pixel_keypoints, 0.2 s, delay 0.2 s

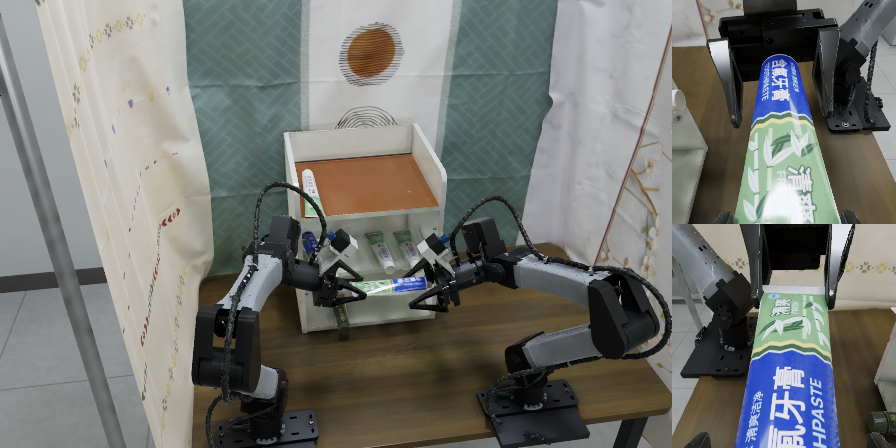R 150 140 1325, -95 31 -3, -19 -50 85, 75. L 45 126 1299, 94 23 26, 10 54 -83, 49. Camera 1061, -1 -83 -55

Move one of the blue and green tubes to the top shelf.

R628573501577618510567582500 L467579506524604523521592495
